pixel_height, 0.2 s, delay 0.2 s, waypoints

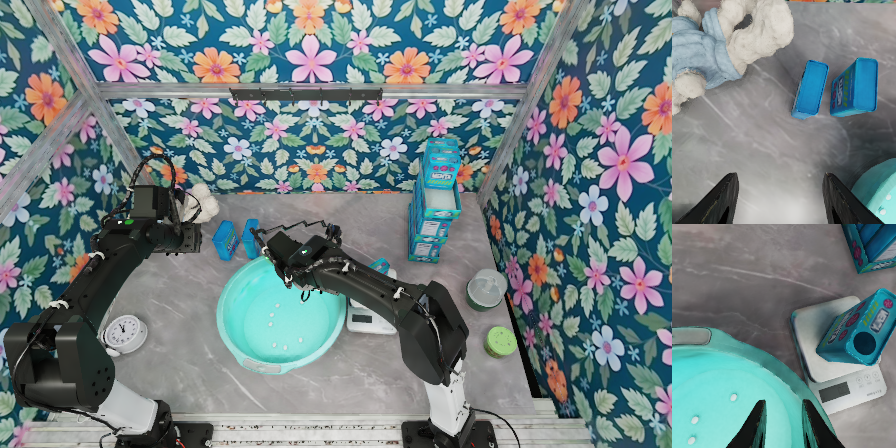R -12 745 444, 24 82 51, 94 -6 -34, 26. L -371 710 523, -1 83 56, 100 0 1, 61. Camera 905, 0 78 63, 100 0 0

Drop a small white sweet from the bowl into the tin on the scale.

R316275152502478507501 L187239195500500500499
